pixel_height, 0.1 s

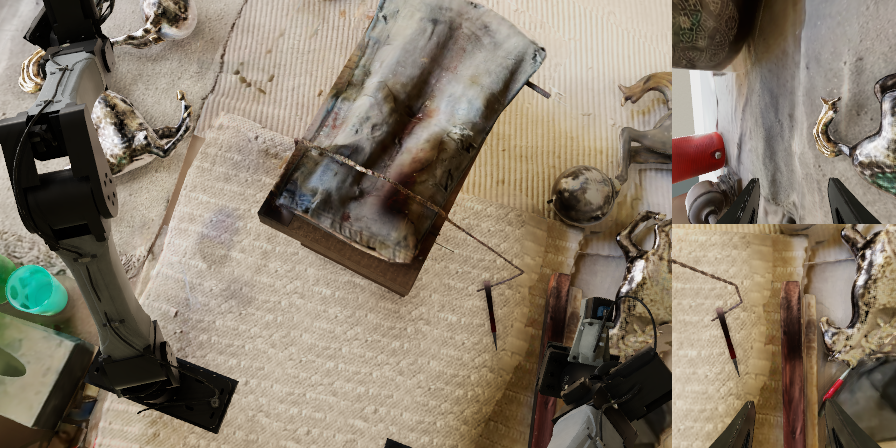R 337 1074 107, 10 87 49, 98 0 -20, 52. L -449 1032 606, -59 61 52, 61 76 -21, 49. Camera 1229, 0 96 27, 100 0 0

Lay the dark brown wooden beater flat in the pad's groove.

R567356139502499501499 L051032197500500500501
